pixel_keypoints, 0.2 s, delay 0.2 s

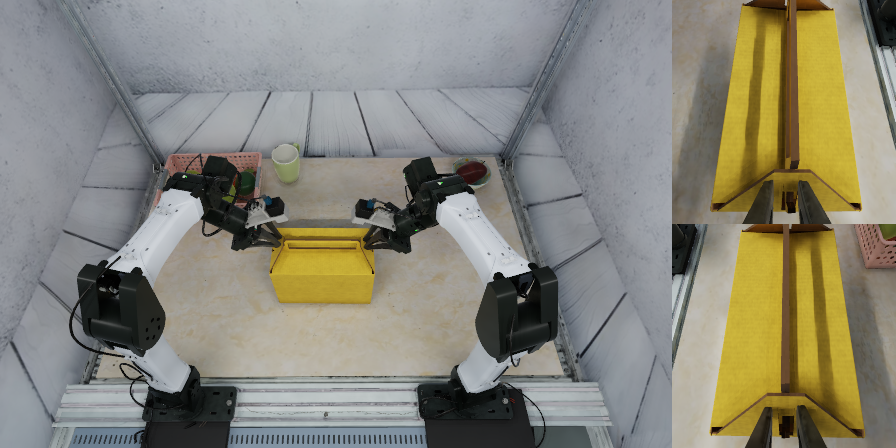R 74 41 859, -70 41 58, 0 -81 58, 17. L -136 36 866, 72 41 56, 0 81 -59, 18. Camera 950, -2 -55 -83

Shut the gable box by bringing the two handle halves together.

R593480452548528457546502462 L375477459423521466425503462
